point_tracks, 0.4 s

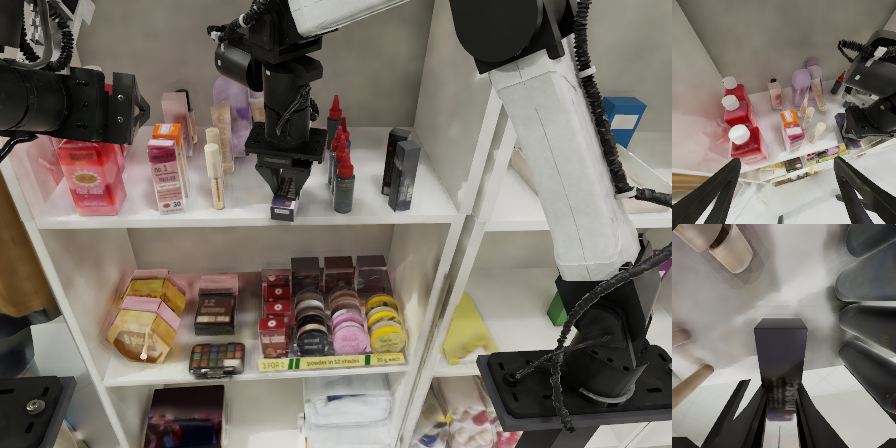R -70 -50 685, -6 72 69, 99 12 -4, 27. L -261 -131 525, 11 -18 98, 99 14 -9, 94. Camera 420, 5 -79 -61
0: (287.1, 116.6, 0.603)
1: (271.8, 187.6, 0.686)
2: (303.7, 191.5, 0.684)
10: (17.3, 97.1, 0.407)
11: (149.4, 111.9, 0.520)
12: (52.3, 100.1, 0.529)

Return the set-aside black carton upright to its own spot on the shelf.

0: (282.9, 113.2, 0.580)
1: (269.9, 174.2, 0.679)
2: (298.6, 177.3, 0.680)
10: (17.3, 97.1, 0.407)
11: (149.4, 111.7, 0.520)
12: (52.3, 100.0, 0.529)
